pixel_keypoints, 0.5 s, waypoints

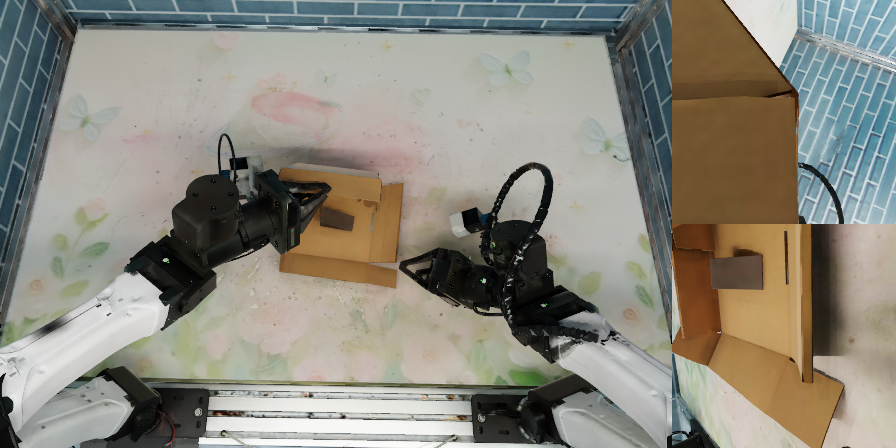R 127 76 803, -75 -11 65, 58 37 72, 45. L -20 -47 703, 78 -40 48, 6 -71 -70, 2. Camera 839, 0 -36 -93

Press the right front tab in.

R646595519565578502582597509 L413502500486444502486457498
